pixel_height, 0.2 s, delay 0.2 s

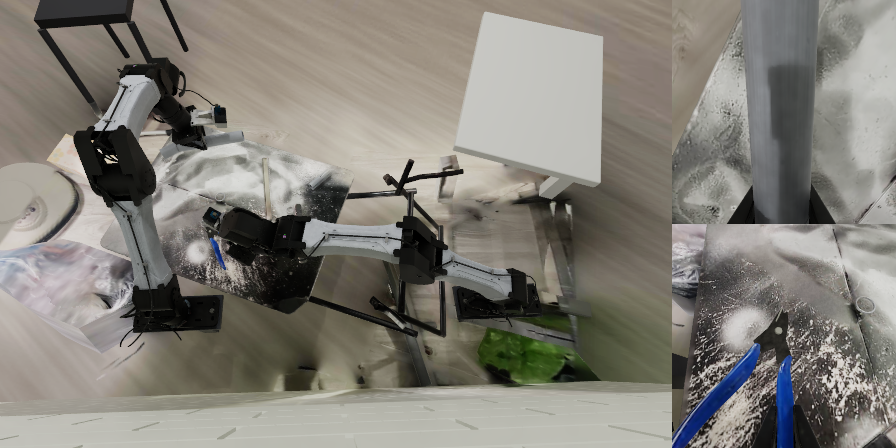R -249 791 295, -66 69 29, 41 1 91, 12. L -371 800 589, 22 98 4, 18 0 -98, 30. Camera 873, 1 92 39, 100 -1 0

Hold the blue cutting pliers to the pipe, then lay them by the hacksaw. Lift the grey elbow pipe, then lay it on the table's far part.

R238246062498493490488 L203142062499502501487
